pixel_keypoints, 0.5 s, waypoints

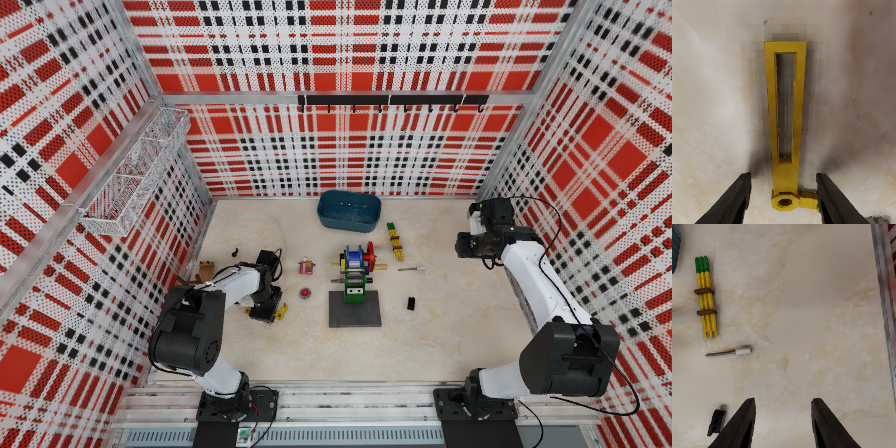R 376 68 852, 1 14 99, 100 5 -2, 39. L -202 277 910, 1 64 77, 17 -76 63, 47. Camera 895, 0 -64 -77

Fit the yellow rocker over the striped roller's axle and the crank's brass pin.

R649531500616534500639536500 L428608505440616508432651502
